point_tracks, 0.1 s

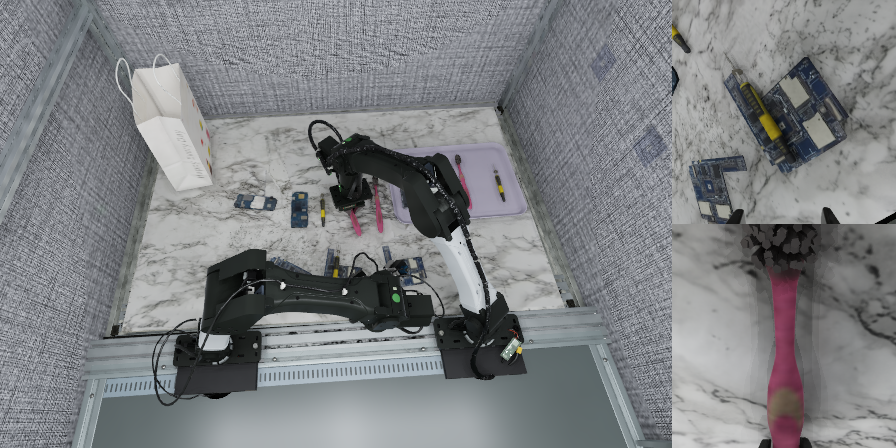R 42 -39 1021, 4 50 86, 96 -26 11, 12. L 42 144 828, -17 -11 98, 58 79 18, 33. Camera 902, -2 -48 -88
0: (350.7, 184.5, 0.917)
1: (345.7, 211.5, 1.019)
2: (356.5, 208.6, 1.023)
10: (367.9, 304.0, 0.710)
11: (361.2, 295.9, 0.833)
12: (347.9, 278.1, 0.823)

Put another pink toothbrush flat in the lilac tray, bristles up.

0: (368.7, 168.8, 0.877)
1: (363.3, 197.4, 0.981)
2: (370.4, 195.7, 0.983)
10: (353.7, 274.3, 0.731)
11: (357.6, 283.9, 0.847)
12: (337.2, 273.0, 0.849)
